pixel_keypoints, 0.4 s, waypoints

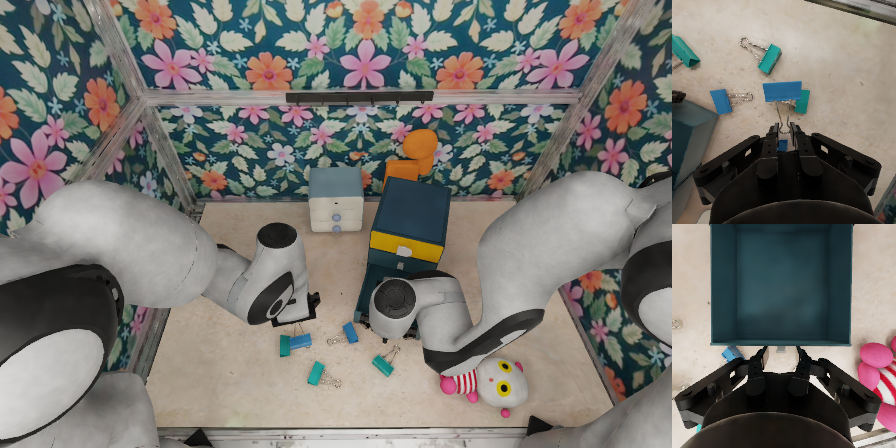R 129 275 874, 8 45 89, 96 21 -20, 44. L -100 231 851, 1 65 76, -98 17 -14, 18. Camera 889, -1 -65 -76

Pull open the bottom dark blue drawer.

R565629440546640449575652447 L465594494465630498474628495
